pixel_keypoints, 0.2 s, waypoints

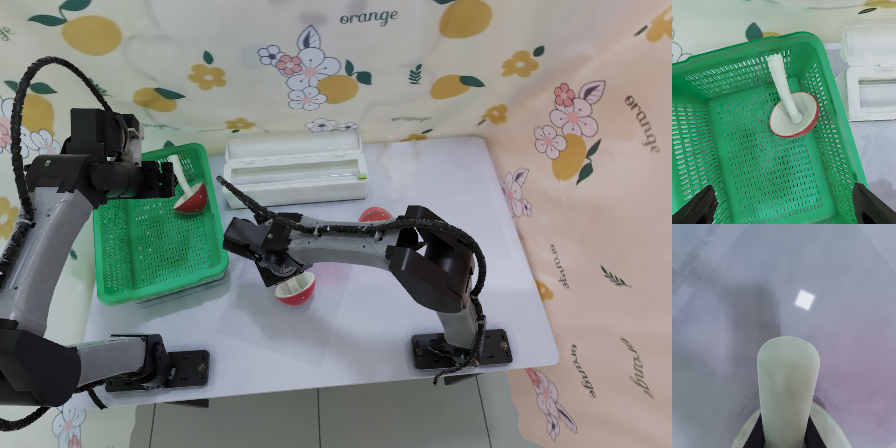R -110 96 862, -9 25 96, 89 -41 19, 18. L -362 -82 776, -4 -7 100, 100 -5 4, 90. Camera 868, 0 -46 -89

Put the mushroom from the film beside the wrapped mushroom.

R447550489445567492453560489 L284434500346435501286440500
